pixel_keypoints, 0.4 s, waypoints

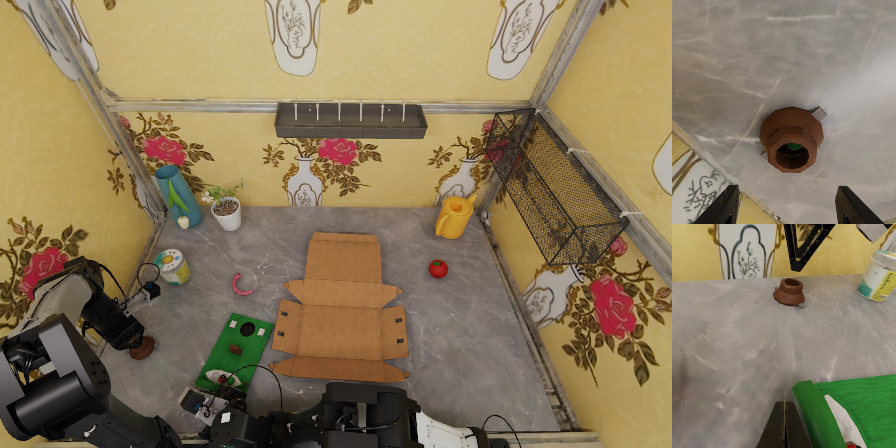R -304 387 720, -83 -18 53, 46 -76 46, 0. L -506 273 778, -3 66 75, 84 42 -34, 59. Camera 845, 1 -66 -75

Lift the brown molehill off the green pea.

R401794500364762501369748501 L274640528309685523289657526
